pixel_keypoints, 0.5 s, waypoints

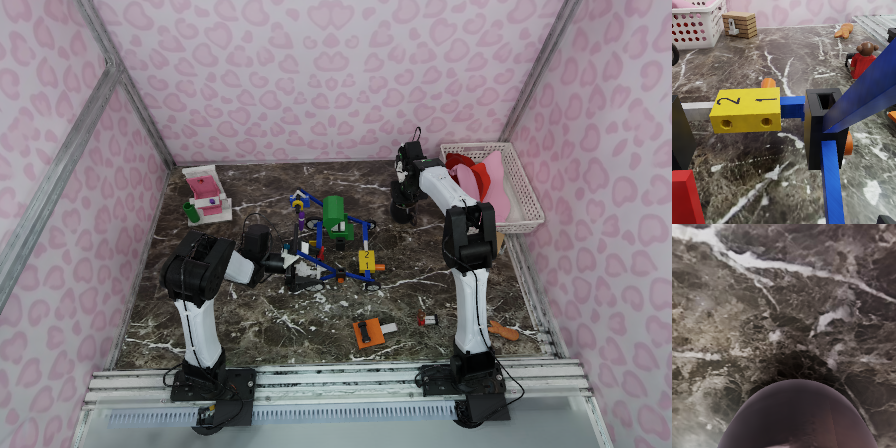R 209 -80 1157, -5 22 97, 99 -14 9, 9. L -50 118 1020, 98 9 16, 1 83 -55, 87. Camera 986, 0 -55 -83

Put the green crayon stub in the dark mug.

R578442489561462489573459490 L439558500482588502482540498
